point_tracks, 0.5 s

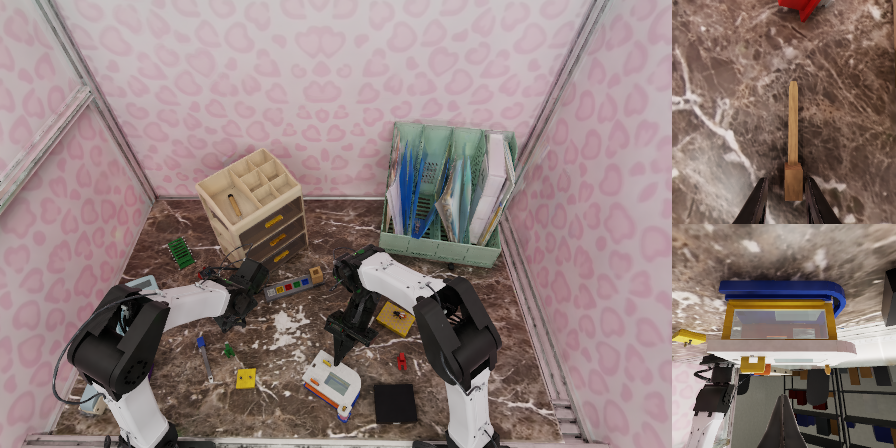R 5 291 800, -37 91 18, 84 41 -36, 0. L -275 222 972, -33 27 90, 72 -54 43, 30. Camera 912, -1 -63 -77
0: (360.0, 310.9, 0.779)
1: (334.6, 356.9, 0.804)
2: (342.5, 361.9, 0.797)
10: (234.7, 306.1, 0.863)
11: (238.6, 303.2, 0.982)
12: (222.6, 315.4, 0.961)

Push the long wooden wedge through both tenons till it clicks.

10: (234.9, 305.5, 0.867)
11: (239.9, 302.0, 0.986)
12: (224.1, 314.3, 0.966)
